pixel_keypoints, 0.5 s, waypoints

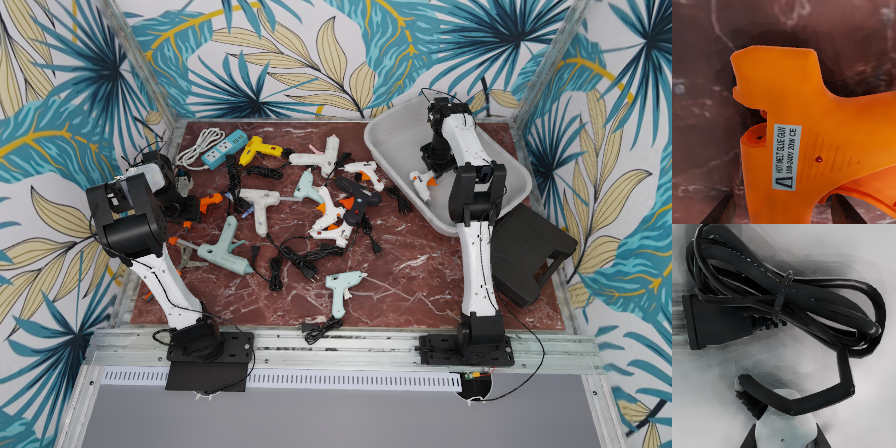R 300 -156 1116, 10 45 89, 48 76 -44, 26. L -424 -12 1061, 1 41 91, 100 -3 0, 54. Camera 928, -2 -49 -87

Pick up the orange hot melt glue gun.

R604386500592413504605436496 L337465504358494503351495503
